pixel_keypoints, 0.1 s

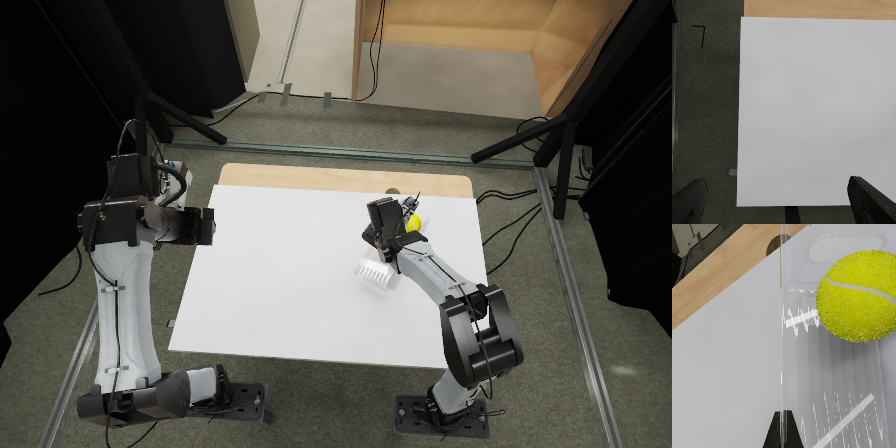R 118 24 995, 0 -12 99, 81 58 7, 3. L -289 5 759, 4 4 100, 100 4 -4, 92. Camera 962, 0 -50 -86

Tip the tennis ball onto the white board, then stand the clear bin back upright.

R538524472529500471534506473 L325500500
